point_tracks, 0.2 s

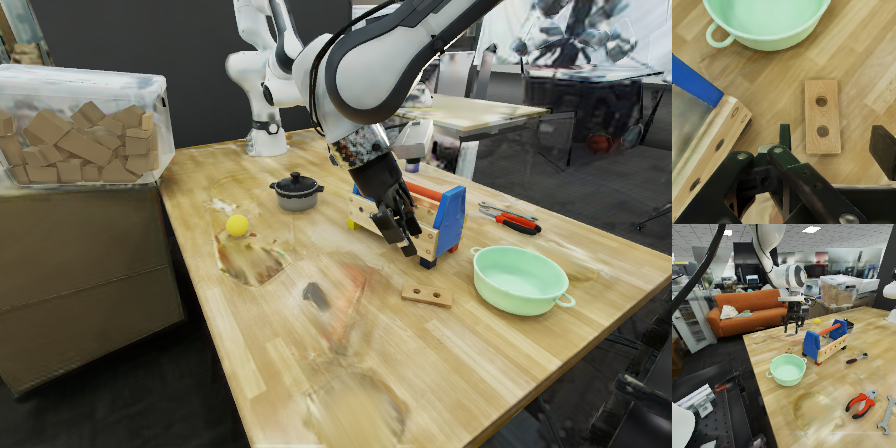R 135 29 579, 50 81 31, -33 51 -80, 61. Camera 426, -1 -87 -49
0: (381.2, 183.0, 0.543)
1: (415.8, 228.7, 0.612)
2: (409.2, 254.0, 0.547)

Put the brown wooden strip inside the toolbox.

0: (383.3, 199.2, 0.552)
1: (416.1, 244.4, 0.619)
2: (411.1, 269.3, 0.553)
